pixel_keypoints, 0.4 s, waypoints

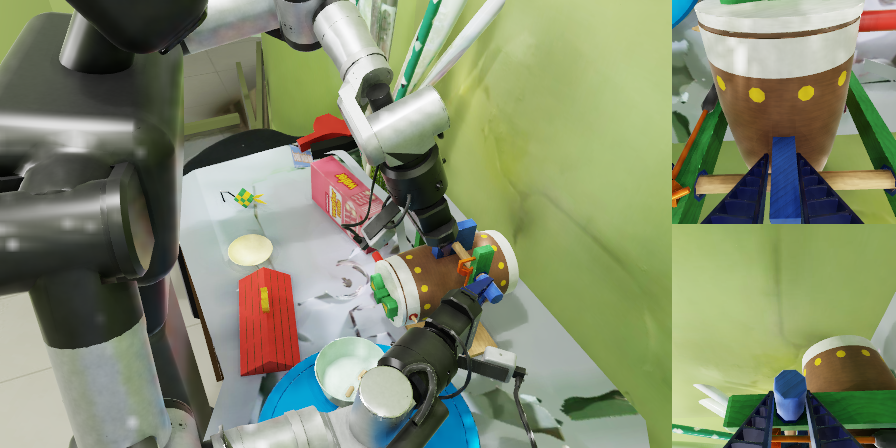R 238 101 844, 71 -47 53, -1 75 66, 28. L 181 41 919, 31 63 71, -33 -63 70, 25. Camera 851, 0 -75 -67

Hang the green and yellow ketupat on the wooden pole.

R604658500654567488645616511 L593465502595515512615555491
